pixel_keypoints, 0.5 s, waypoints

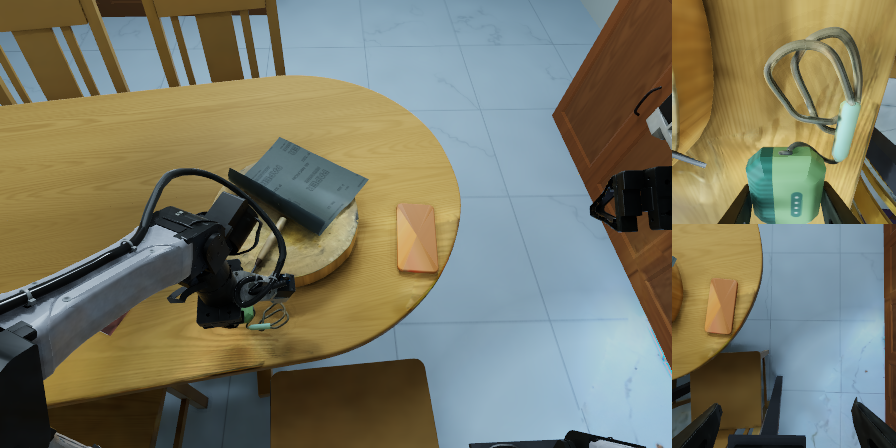R 368 -19 484, -1 8 100, 100 -3 2, 92. L -179 147 678, 0 54 84, 15 83 -54, 46. Camera 709, 0 -55 -83

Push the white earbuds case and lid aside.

R880454500 L323600508350668507347620503
